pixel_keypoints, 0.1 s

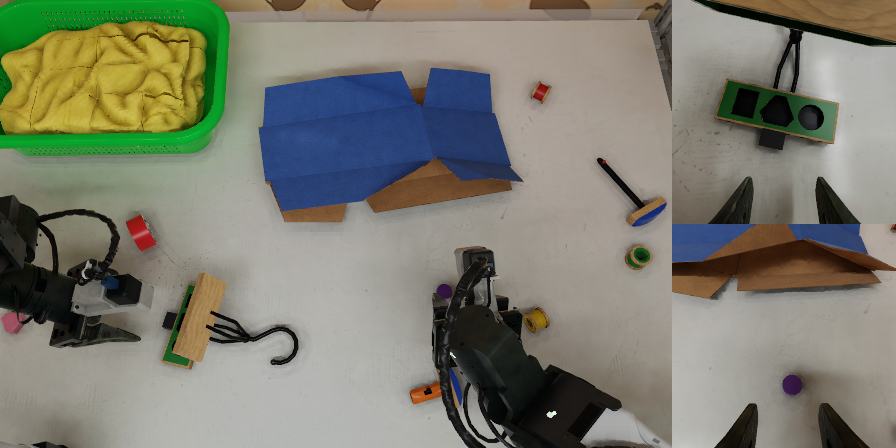R 152 97 785, -14 -44 89, 99 -12 10, 44. L -267 127 810, 66 36 66, -3 89 -45, 45. Camera 834, -1 -40 -92

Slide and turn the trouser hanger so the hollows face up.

R653708524594637526644621525 L212601495299667498306601492
